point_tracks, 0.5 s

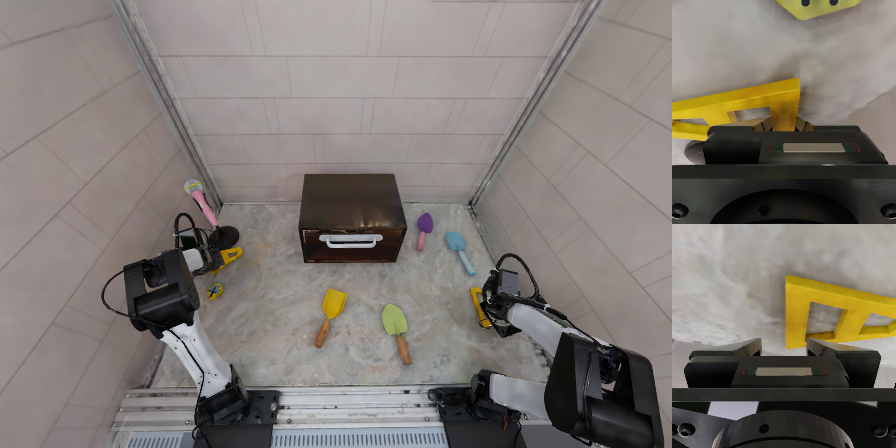R 511 296 758, 53 44 72, -26 -73 63, 42. L -463 144 917, -27 18 95, -87 37 -32, 20. Camera 811, 0 -64 -77
0: (500.3, 313.3, 0.671)
1: (509.3, 330.5, 0.738)
2: (495.4, 310.8, 0.778)
10: (203.7, 261.7, 0.803)
11: (205.8, 265.1, 0.910)
12: (217.0, 260.5, 0.923)

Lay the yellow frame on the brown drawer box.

0: (496.6, 314.8, 0.688)
1: (505.5, 331.1, 0.756)
2: (492.2, 311.5, 0.795)
10: (203.7, 261.7, 0.803)
11: (208.7, 263.9, 0.913)
12: (214.2, 261.7, 0.920)
